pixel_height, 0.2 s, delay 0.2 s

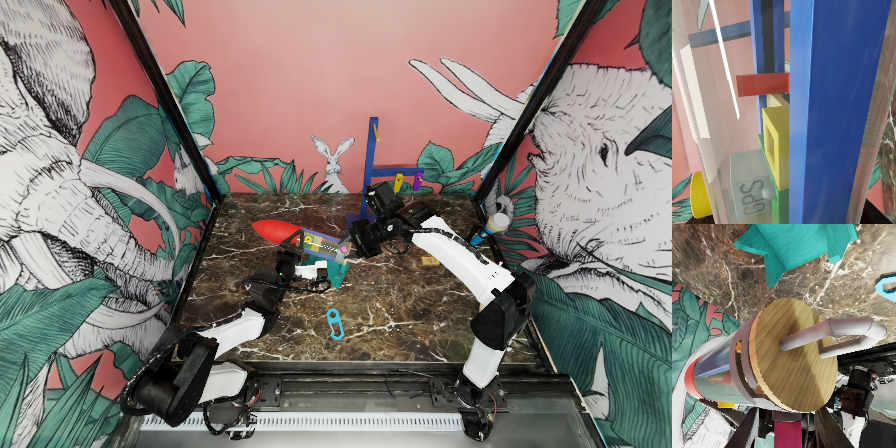R 24 639 419, -68 73 6, 38 42 -83, 36. L -110 659 464, 32 -6 95, -15 98 12, 71. Camera 886, 0 78 62, 100 0 0

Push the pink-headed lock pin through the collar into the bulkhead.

R348248266500500500501 L299240227500501500459
